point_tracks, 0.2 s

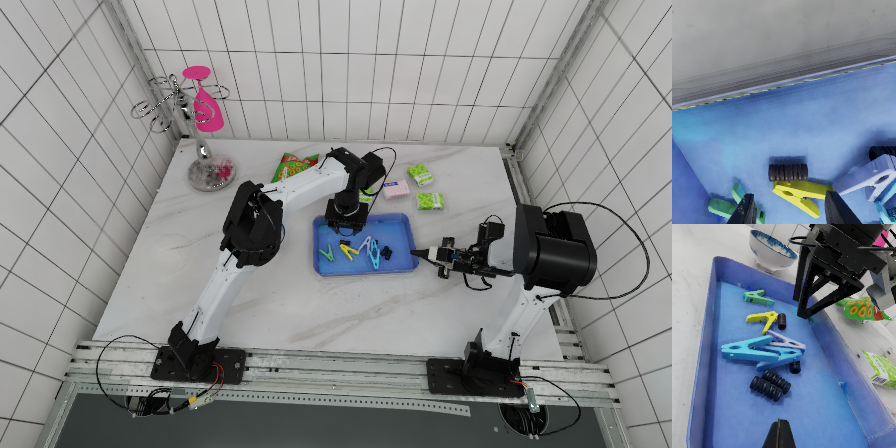R 204 75 899, -93 -14 33, 19 -97 12, 0. L 28 18 939, 1 57 82, 99 13 -10, 40. Camera 833, -1 -57 -82
0: (465.1, 261.6, 0.859)
1: (415.0, 257.0, 0.897)
2: (416.3, 249.3, 0.900)
10: (347.0, 202.8, 0.840)
11: (357.6, 232.2, 0.936)
12: (335.3, 229.2, 0.942)

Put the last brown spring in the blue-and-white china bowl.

0: (464.6, 263.0, 0.862)
1: (415.0, 259.1, 0.906)
2: (416.2, 251.5, 0.909)
10: (346.9, 203.5, 0.842)
11: (357.3, 232.9, 0.937)
12: (334.9, 230.0, 0.943)
